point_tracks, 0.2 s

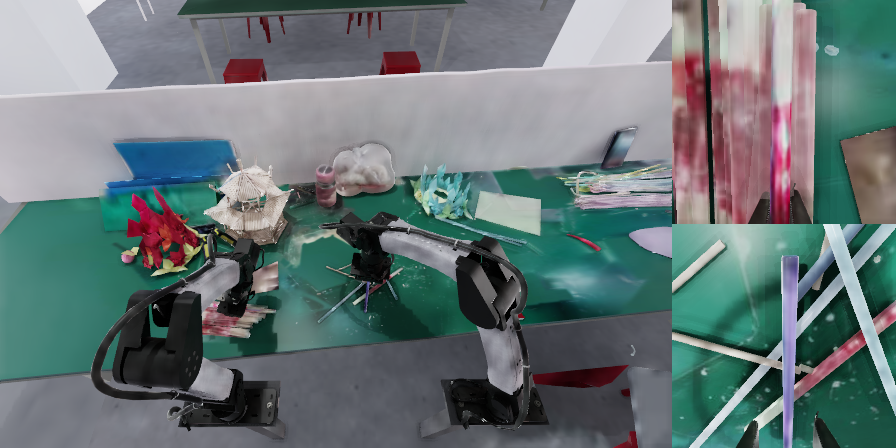R 92 160 860, 2 59 81, 99 12 -11, 27. L -286 230 840, -35 55 76, 11 -78 62, 9. Camera 825, -1 -63 -78
0: (371.5, 259.5, 0.763)
1: (360.0, 279.3, 0.863)
2: (376.7, 281.7, 0.857)
10: (237.4, 290.4, 0.749)
11: (234.4, 302.3, 0.849)
12: (231.1, 312.2, 0.831)

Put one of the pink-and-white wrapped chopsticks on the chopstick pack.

0: (370.5, 260.7, 0.767)
1: (359.3, 280.5, 0.866)
2: (375.9, 282.9, 0.861)
10: (236.1, 293.8, 0.750)
11: (231.7, 306.7, 0.846)
12: (228.9, 314.8, 0.831)
